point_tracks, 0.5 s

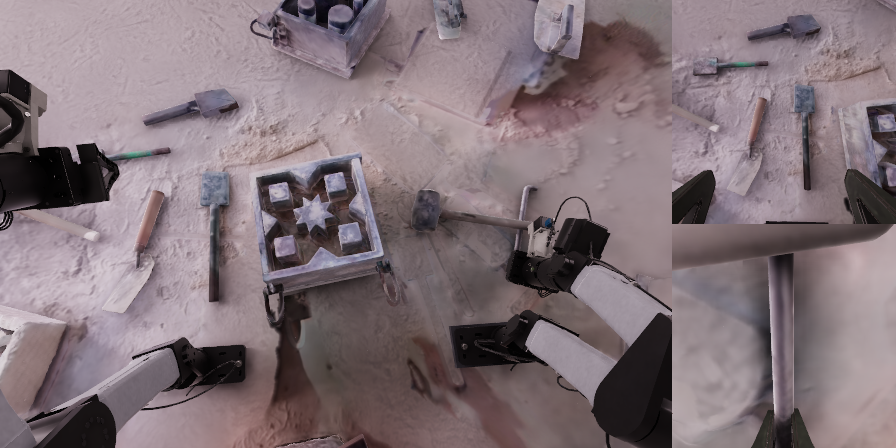R 407 103 780, 4 8 100, 96 26 -6, 12. L -348 -67 462, -4 -23 97, 99 -10 2, 92. Camera 773, 0 -28 -96
0: (545.6, 272.8, 0.660)
1: (508.7, 267.5, 0.781)
2: (522.7, 271.2, 0.779)
10: (-5.5, 184.3, 0.346)
11: (119.1, 169.8, 0.463)
12: (34.9, 177.9, 0.461)

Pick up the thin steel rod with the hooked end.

0: (587.2, 271.5, 0.653)
1: (545.9, 265.7, 0.773)
2: (554.9, 267.5, 0.772)
10: (-5.6, 184.3, 0.346)
11: (119.1, 169.8, 0.463)
12: (34.9, 177.8, 0.461)
